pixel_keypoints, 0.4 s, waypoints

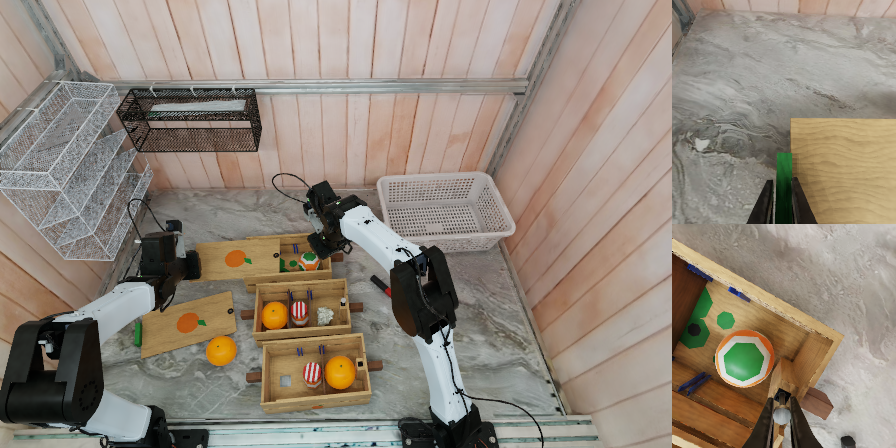R -29 68 961, -19 38 90, 83 -43 36, 12. L -387 90 940, -8 -17 98, 99 -7 7, 11. Camera 882, 0 -63 -77

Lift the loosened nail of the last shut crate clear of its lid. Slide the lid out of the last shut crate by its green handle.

R499514494486541496493535493 L313573492338551492329553493
